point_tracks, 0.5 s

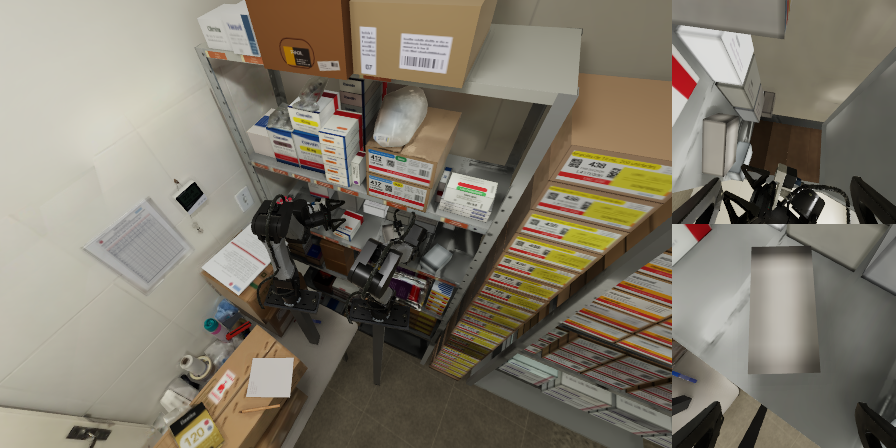R 250 103 1177, 3 3 100, 99 -16 -2, 92. L 27 -51 1200, 93 -28 22, -6 -73 -68, 92. Camera 1078, -11 -61 -78
0: (404.3, 251.6, 1.057)
1: (384.3, 251.8, 1.178)
2: (412.1, 247.4, 1.175)
10: (314.9, 219.8, 1.173)
11: (342.1, 200.9, 1.162)
12: (343.3, 221.8, 1.238)

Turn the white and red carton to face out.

0: (404.5, 250.9, 1.054)
1: (383.0, 250.2, 1.173)
2: (410.7, 245.4, 1.175)
10: (314.9, 219.6, 1.173)
11: (342.1, 200.6, 1.161)
12: (343.3, 221.6, 1.238)
